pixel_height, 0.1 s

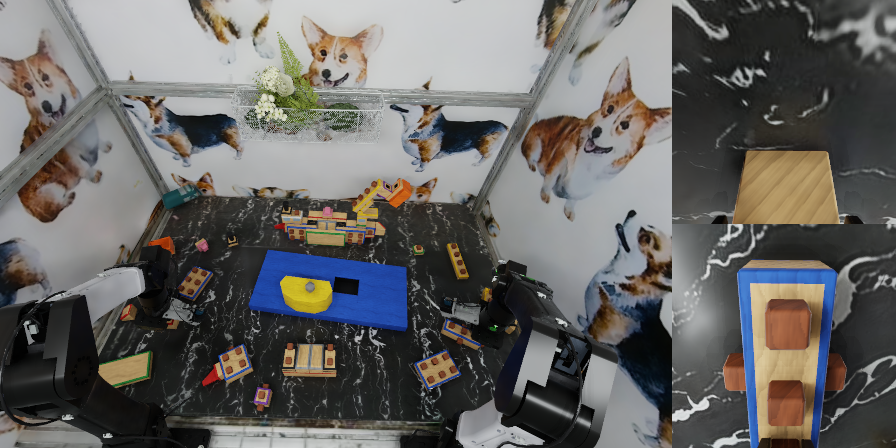R 376 757 286, 1 100 1, 46 -1 89, 13. L -443 777 329, -26 97 2, -4 1 -100, 51. Camera 803, 2 76 65, 100 -2 0

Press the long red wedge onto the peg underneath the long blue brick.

R477335046500500500487 L165321018499500499499
